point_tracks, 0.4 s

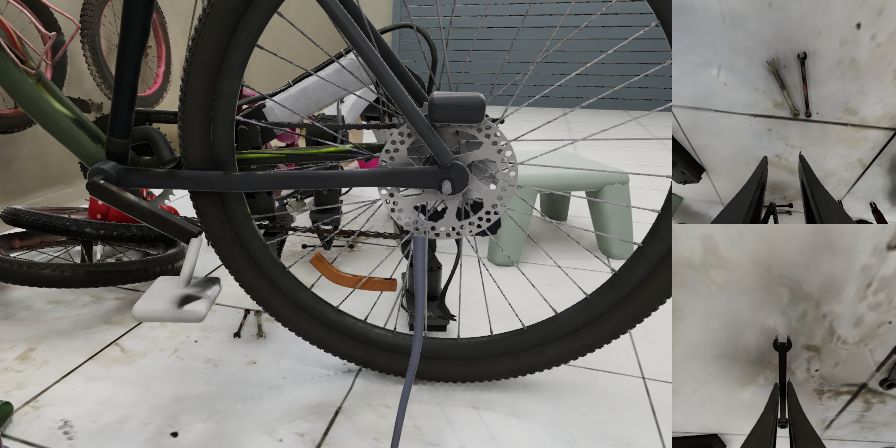R -20 45 1235, 0 93 36, 10 -36 93, 7. L -124 76 973, 6 95 32, -97 -3 25, 30. Camera 470, 0 -95 -32
0: (327.1, 192.9, 1.191)
1: (326.5, 246.2, 1.222)
2: (327.8, 241.5, 1.247)
10: (259.2, 201.8, 0.934)
11: (253.1, 266.1, 0.979)
12: (279.3, 267.4, 0.966)

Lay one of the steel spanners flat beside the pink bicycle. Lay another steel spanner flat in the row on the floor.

0: (325.4, 201.4, 1.183)
1: (323.9, 254.6, 1.214)
2: (324.4, 251.2, 1.233)
10: (253.0, 211.9, 0.916)
11: (244.5, 277.6, 0.956)
12: (270.1, 277.9, 0.954)
